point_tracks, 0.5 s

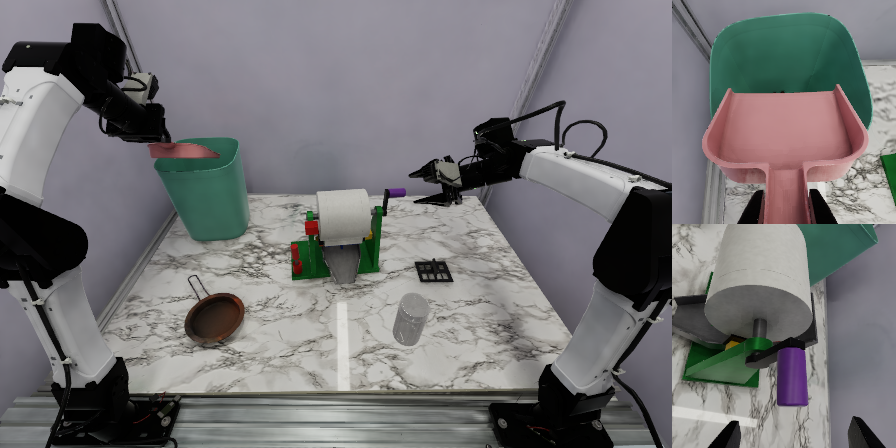R 195 -85 694, -84 18 51, -9 -97 21, 60. L -393 -192 648, -1 13 99, 100 1 0, 24. Camera 636, 1 -77 -64
0: (471.1, 175.2, 0.632)
1: (419.6, 204.7, 0.685)
2: (414.7, 173.2, 0.702)
10: (121.5, 110.5, 0.529)
11: (170.4, 138.2, 0.648)
12: (150.9, 138.1, 0.648)

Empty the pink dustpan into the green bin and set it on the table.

0: (471.1, 175.2, 0.632)
1: (419.6, 204.8, 0.685)
2: (414.7, 173.2, 0.702)
10: (119.1, 109.0, 0.523)
11: (163.6, 136.5, 0.642)
12: (154.6, 136.4, 0.642)
